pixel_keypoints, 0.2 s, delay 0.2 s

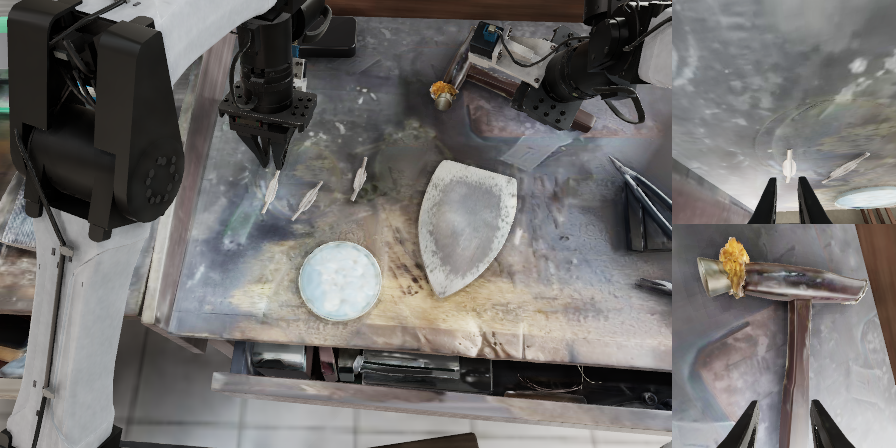R 250 -175 639, -12 -9 99, 43 -90 -3, 38. L -82 -84 631, -5 68 73, 97 21 -13, 17. Camera 570, -4 -41 -91

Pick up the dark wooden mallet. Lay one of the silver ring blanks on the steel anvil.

R744261495681314497700260494 L432280500449408500426401499
